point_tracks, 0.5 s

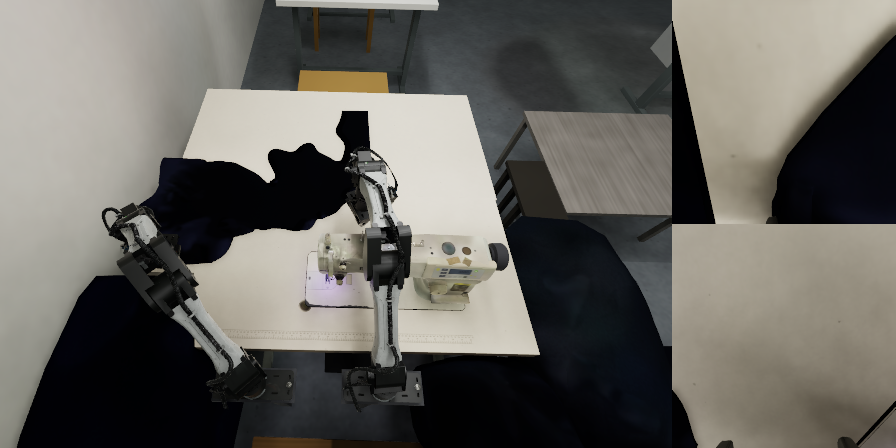R 75 -21 1039, -5 46 89, 41 82 -40, 47. L -505 116 1021, -4 47 88, 2 -88 47, 9. Camera 953, 2 -52 -85
0: (364.3, 197.6, 0.932)
1: (354.8, 209.0, 1.052)
2: (364.0, 226.1, 1.025)
10: (157.8, 245.0, 0.915)
11: (176.1, 256.5, 1.028)
12: (173.7, 265.2, 1.014)

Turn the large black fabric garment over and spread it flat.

0: (362.5, 200.3, 0.941)
1: (354.4, 213.0, 1.060)
2: (362.6, 229.8, 1.030)
10: (147.6, 244.8, 0.911)
11: (167.6, 260.0, 1.019)
12: (165.0, 265.8, 1.008)
